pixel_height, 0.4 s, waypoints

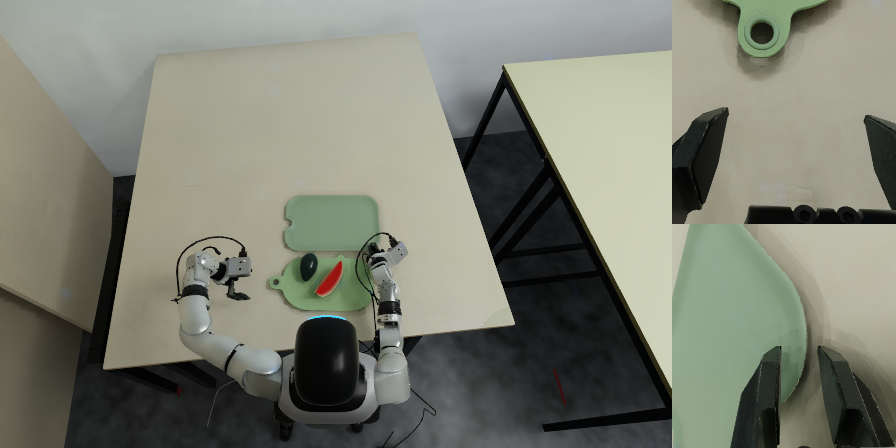R 133 1135 569, -7 59 81, 48 73 -49, 21. L -239 1071 421, 57 82 1, 5 -2 -100, 81. Camera 1154, 1 87 50, 100 -1 0

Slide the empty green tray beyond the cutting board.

R387254054500502501539 L248284082500500500501
